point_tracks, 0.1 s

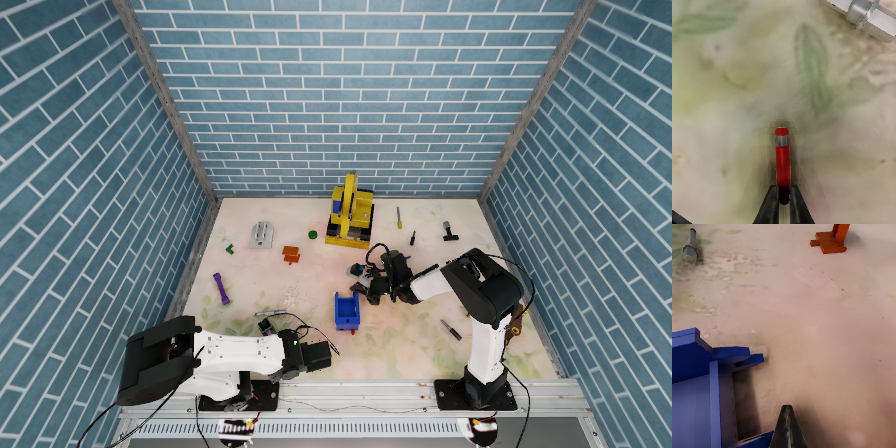R 58 215 937, -80 22 56, 24 -74 62, 0. L -155 376 803, -25 32 91, 80 -46 38, 9. Camera 874, 1 -64 -77
0: (385.8, 285.3, 0.869)
1: (352.8, 291.4, 0.931)
2: (354.0, 286.0, 0.943)
10: (285.2, 361.6, 0.694)
11: (286.0, 352.9, 0.809)
12: (277.0, 359.4, 0.798)

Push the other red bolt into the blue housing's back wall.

0: (385.8, 285.3, 0.869)
1: (352.8, 291.3, 0.930)
2: (354.0, 286.0, 0.943)
10: (285.2, 361.6, 0.694)
11: (284.6, 353.9, 0.807)
12: (278.4, 358.4, 0.800)
